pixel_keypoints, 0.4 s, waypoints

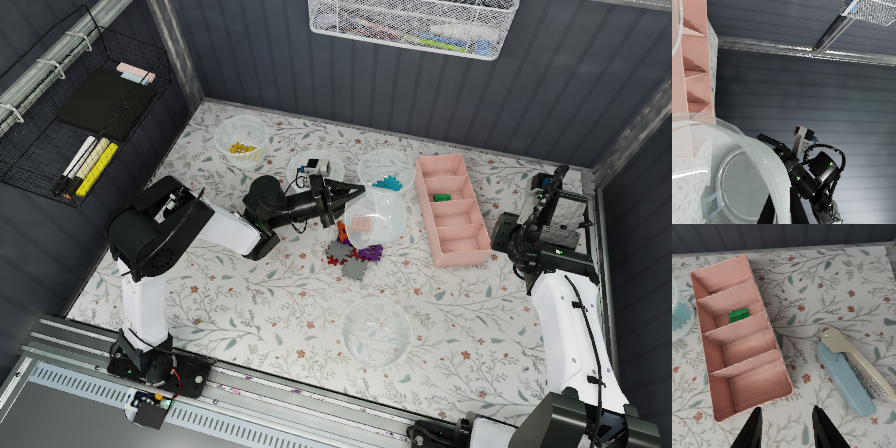R 337 6 786, 13 -23 96, 97 24 -8, 35. L 45 -65 826, 97 -26 1, -15 -59 -79, 8. Camera 864, 0 -53 -85

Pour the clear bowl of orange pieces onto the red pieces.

R694531500658499500689511500 L465475499521447500523457495
